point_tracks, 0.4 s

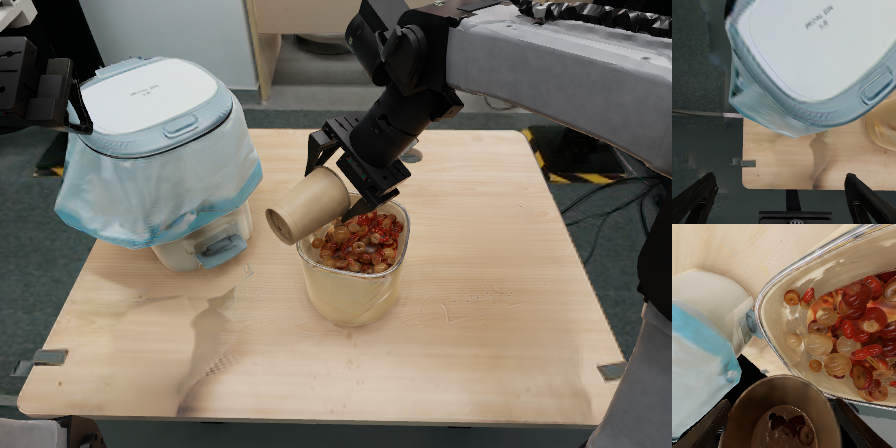R -7 -39 547, -52 52 68, 62 77 -12, 71. L -294 -97 426, 2 25 97, 100 -1 -2, 93. Camera 568, 0 -67 -75
0: (388.0, 128.8, 0.466)
1: (308.3, 165.7, 0.552)
2: (353.1, 221.1, 0.541)
10: (-81.9, 45.7, 0.310)
11: (92.1, 124.1, 0.425)
12: (-22.3, 125.5, 0.427)

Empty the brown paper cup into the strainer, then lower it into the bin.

0: (399.9, 130.2, 0.479)
1: (313.4, 168.8, 0.553)
2: (355.1, 224.0, 0.539)
10: (-81.9, 45.8, 0.310)
11: (92.1, 124.1, 0.425)
12: (-22.3, 125.6, 0.427)
